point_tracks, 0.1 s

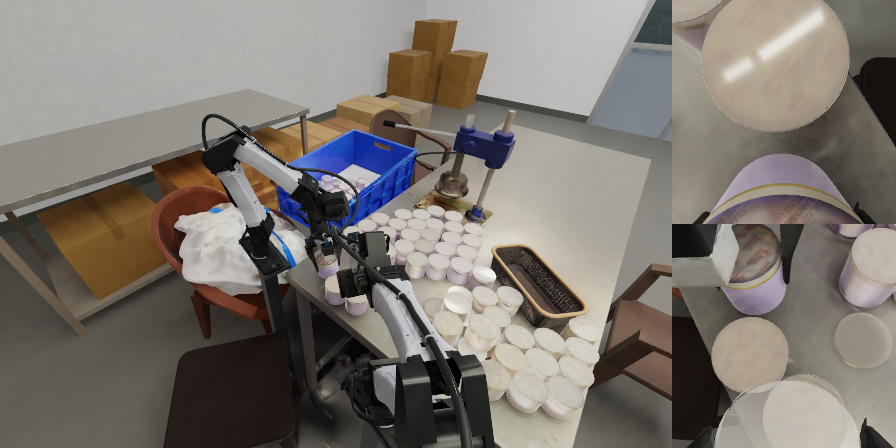R 49 145 781, -19 16 97, 96 -18 22, 66. L -26 126 925, 20 96 18, -96 23 -18, 64. Camera 732, 0 -78 -62
0: (368.3, 280.7, 0.664)
1: (338.9, 283.5, 0.771)
2: (370.2, 276.1, 0.790)
10: (319.4, 227.3, 0.903)
11: (314.3, 268.2, 0.917)
12: (340.4, 261.3, 0.932)

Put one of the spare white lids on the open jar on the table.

0: (368.8, 280.2, 0.660)
1: (339.5, 281.7, 0.767)
2: (369.2, 275.0, 0.785)
10: (318.1, 229.3, 0.909)
11: (312.9, 269.5, 0.924)
12: (337.1, 263.6, 0.940)
